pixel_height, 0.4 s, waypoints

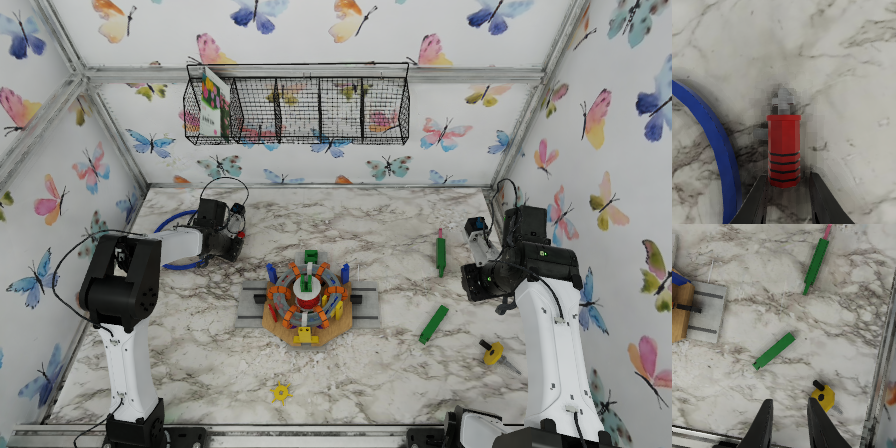R 274 651 376, -7 91 42, 98 0 18, 28. L -292 866 619, 9 85 52, 92 13 -37, 31. Camera 883, 0 78 63, 100 0 0

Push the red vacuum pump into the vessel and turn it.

R473283232500500500501 L235243016502499499499
